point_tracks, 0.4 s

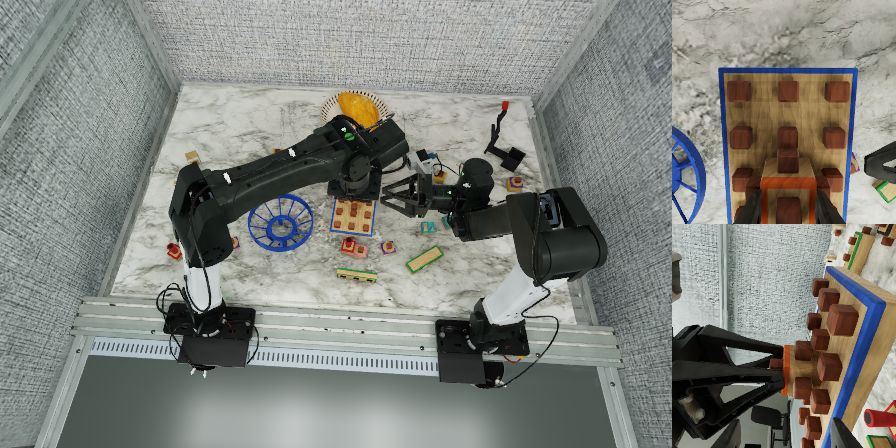R 115 -64 819, -100 -5 7, 4 34 94, 50. L 43 -71 809, 8 14 99, 99 12 -10, 30. Camera 865, 0 -46 -89
0: (442.7, 197.8, 0.811)
1: (389.2, 188.4, 0.786)
2: (386.5, 201.3, 0.852)
10: (354.1, 177.1, 0.691)
11: (367.1, 193.1, 0.807)
12: (344.3, 190.5, 0.812)

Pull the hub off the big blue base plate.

0: (440.6, 197.4, 0.817)
1: (387.4, 187.2, 0.796)
2: (385.1, 199.5, 0.856)
10: (352.1, 174.1, 0.678)
11: (358.7, 186.8, 0.796)
12: (349.4, 186.0, 0.798)
